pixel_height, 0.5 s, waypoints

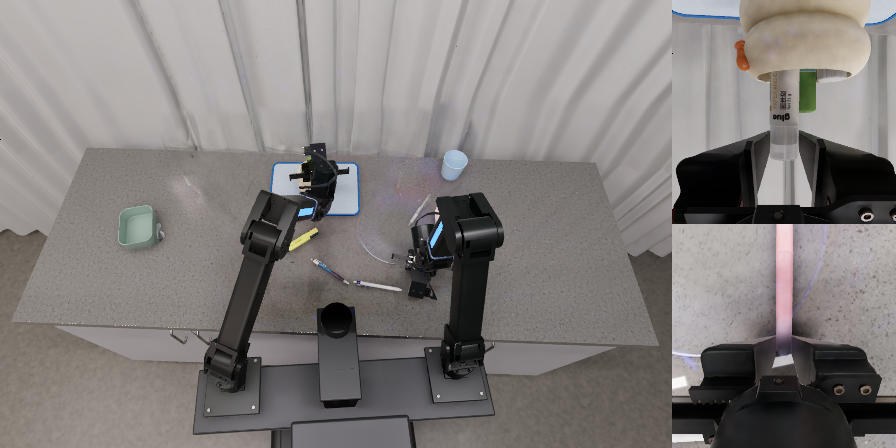R 250 1102 479, 8 94 34, 97 0 -24, 14. L -56 962 754, -12 36 93, -99 -1 -12, 24. Camera 1116, 0 87 49, 100 0 0

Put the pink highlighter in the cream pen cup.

R420262022499500499486 L320167113499500500476
